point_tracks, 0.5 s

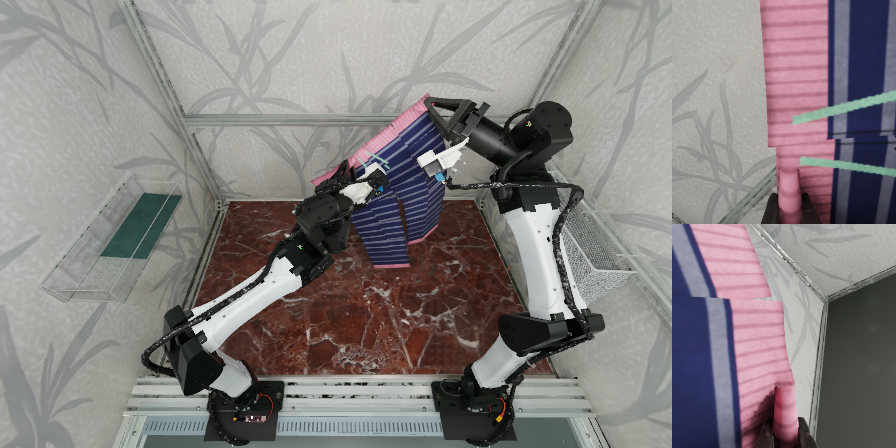R 179 -227 523, -81 -58 13, -22 9 -97, 12. L 26 -129 620, 19 -88 44, 70 44 56, 12. Camera 887, -1 -63 -77
0: (485.7, 138.5, 0.507)
1: (429.4, 107.2, 0.538)
2: (431.3, 101.7, 0.507)
10: (337.3, 212.4, 0.567)
11: (352.0, 170.5, 0.629)
12: (342.6, 162.8, 0.611)

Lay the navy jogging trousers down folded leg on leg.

0: (472.5, 131.4, 0.541)
1: (419.9, 101.0, 0.560)
2: (422.0, 96.7, 0.540)
10: (337.3, 212.4, 0.567)
11: (350.4, 169.1, 0.626)
12: (344.3, 164.2, 0.615)
